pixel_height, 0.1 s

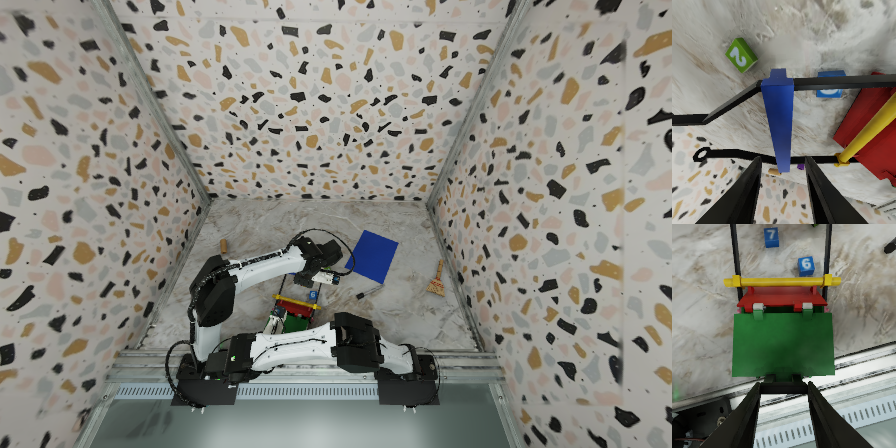R -148 782 188, 11 87 48, 97 1 -24, 47. L -87 772 408, -20 92 33, -24 28 -93, 45. Camera 872, 3 76 64, 100 -4 0

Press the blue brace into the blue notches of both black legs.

R278341091500500500455 L305273124502500498501
